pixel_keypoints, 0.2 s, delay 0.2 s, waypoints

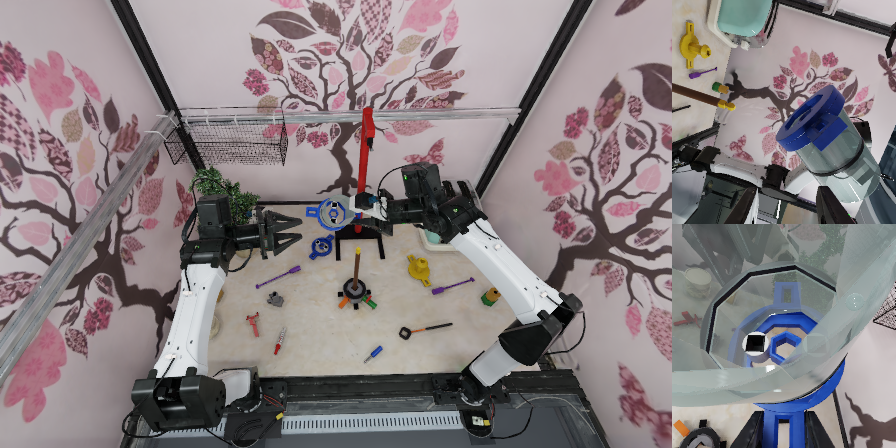R 48 -21 677, -84 6 53, 7 -97 22, 24. L -96 14 652, 94 -13 32, 6 -84 -54, 36. Camera 894, -1 -65 -76

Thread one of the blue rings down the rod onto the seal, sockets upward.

R561482494517503508519494509 L409519497460492496461524502
